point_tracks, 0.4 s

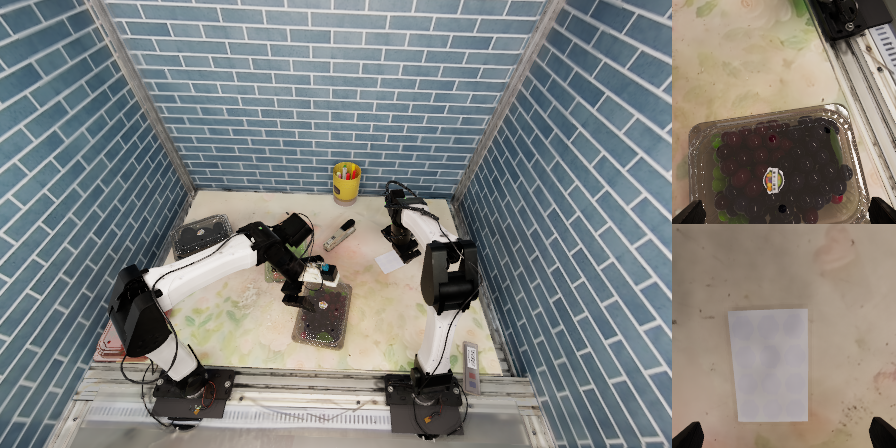R 217 89 939, 16 53 83, 45 71 -54, 91. L -48 182 730, 56 68 47, -31 70 -64, 91. Camera 866, 3 -64 -77
0: (401.0, 232.1, 0.839)
1: (390.7, 238.0, 0.969)
2: (409.6, 262.8, 0.909)
10: (288.8, 265.2, 0.673)
11: (310.1, 311.8, 0.695)
12: (325.0, 275.6, 0.766)

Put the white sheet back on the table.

0: (401.4, 231.3, 0.833)
1: (392.5, 237.6, 0.963)
2: (411.8, 262.4, 0.899)
10: (288.0, 264.5, 0.668)
11: (309.5, 311.3, 0.691)
12: (325.0, 274.5, 0.760)
